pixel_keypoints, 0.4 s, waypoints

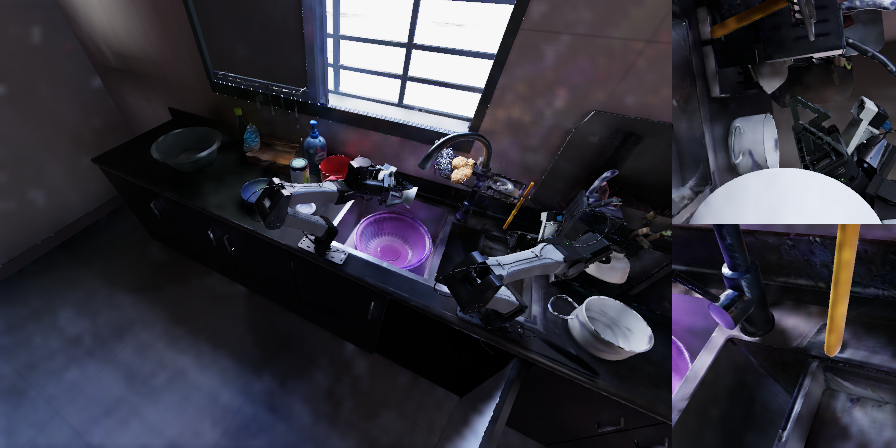R 595 42 867, 5 -38 92, 99 17 2, 92. L 245 -107 956, 99 14 -3, 5 -53 -84, 66. Camera 1068, -1 -69 -73

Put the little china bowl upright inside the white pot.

R695535523649502487679502525 L537445482574435469572461451
